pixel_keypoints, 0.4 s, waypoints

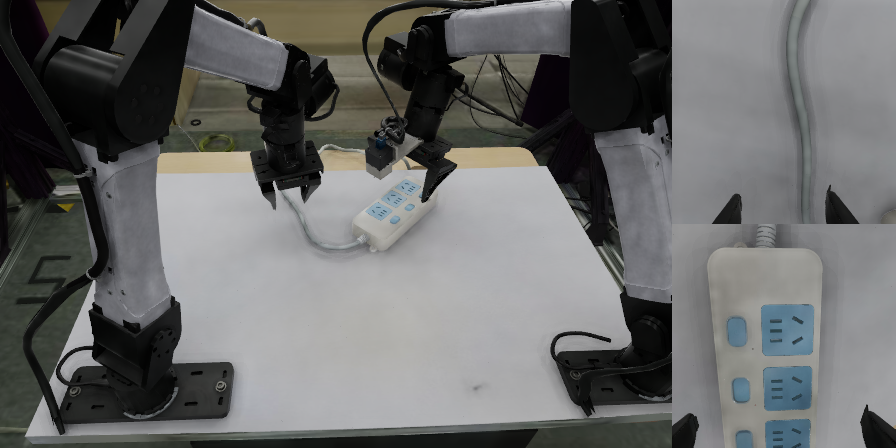R 110 -70 791, -21 80 56, -74 -51 44, 92. L -78 -42 781, -3 61 79, 95 -23 22, 46. Camera 562, 1 -72 -69

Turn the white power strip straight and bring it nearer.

R586342502592464501538419500 L454376505477448506442462509
